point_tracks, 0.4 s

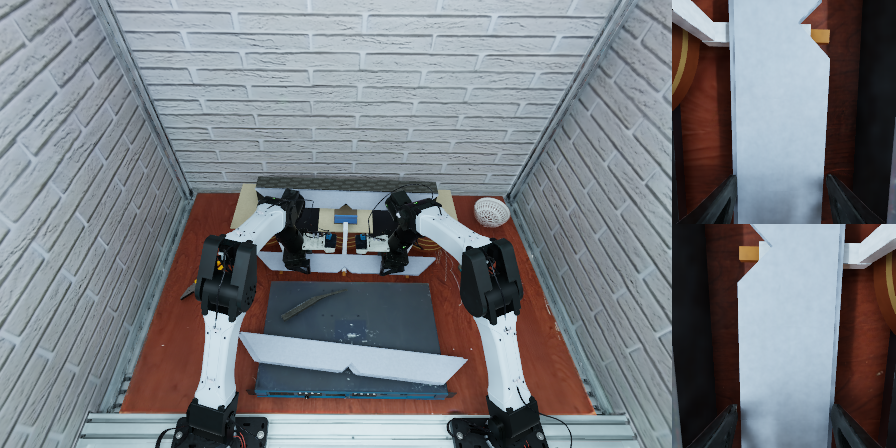R 135 112 999, -33 60 73, 1 -77 63, 67. L -83 108 1001, 32 60 73, -2 78 -63, 66. Camera 890, 1 -63 -78
0: (401.9, 239.4, 0.911)
1: (383.6, 275.4, 0.972)
2: (381.4, 250.3, 1.026)
10: (290.4, 237.4, 0.913)
11: (306.4, 273.7, 0.974)
12: (308.5, 248.8, 1.028)

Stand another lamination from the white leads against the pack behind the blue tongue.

0: (401.8, 239.3, 0.911)
1: (383.6, 275.2, 0.972)
2: (381.4, 250.5, 1.026)
10: (290.8, 237.2, 0.913)
11: (306.8, 269.9, 0.981)
12: (308.3, 251.9, 1.020)
